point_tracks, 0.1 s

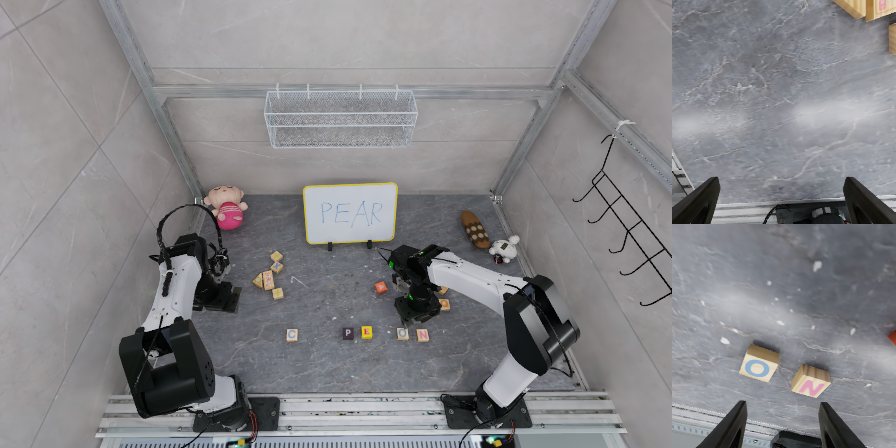R 210 267 850, 1 77 64, 94 -23 26, 51. L -310 221 821, 0 64 77, 100 6 -5, 93. Camera 884, 1 -63 -77
0: (420.3, 294.7, 0.773)
1: (401.6, 326.3, 0.840)
2: (424.4, 318.1, 0.859)
10: (203.0, 286.0, 0.728)
11: (239.1, 309.7, 0.818)
12: (197.1, 306.5, 0.824)

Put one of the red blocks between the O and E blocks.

0: (427.7, 291.0, 0.774)
1: (411.9, 322.7, 0.845)
2: (430.4, 307.8, 0.873)
10: (202.7, 285.6, 0.729)
11: (238.3, 309.5, 0.819)
12: (196.0, 306.2, 0.823)
